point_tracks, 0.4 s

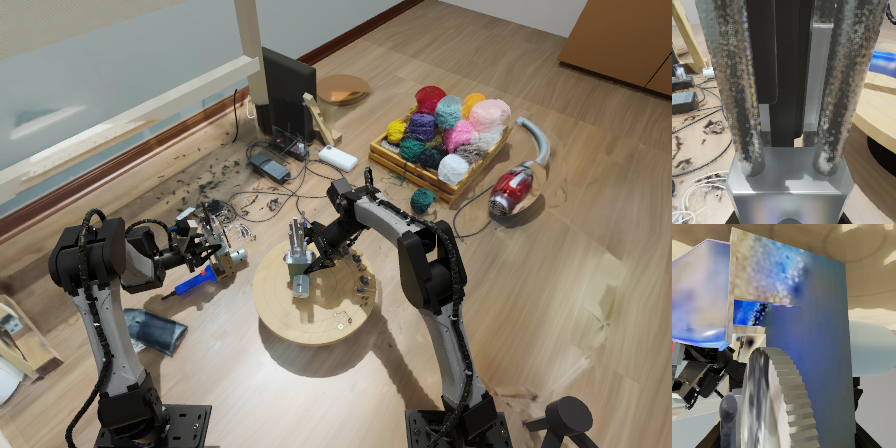R -83 89 870, -76 59 26, 45 77 -45, 65. L -343 52 985, 81 -32 49, 56 66 -50, 38. Camera 838, 3 -62 -78
0: (339.4, 231.3, 0.839)
1: (295.8, 246.0, 0.889)
2: (309.6, 273.8, 0.851)
10: (170.0, 258.0, 0.927)
11: (218.4, 249.5, 0.971)
12: (210.5, 235.4, 1.000)

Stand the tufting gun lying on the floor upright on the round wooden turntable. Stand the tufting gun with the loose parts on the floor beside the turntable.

0: (340.3, 237.1, 0.836)
1: (299.3, 260.8, 0.867)
2: (306.6, 274.6, 0.843)
10: (169.9, 257.8, 0.927)
11: (215.7, 244.5, 0.980)
12: (213.0, 239.7, 0.990)
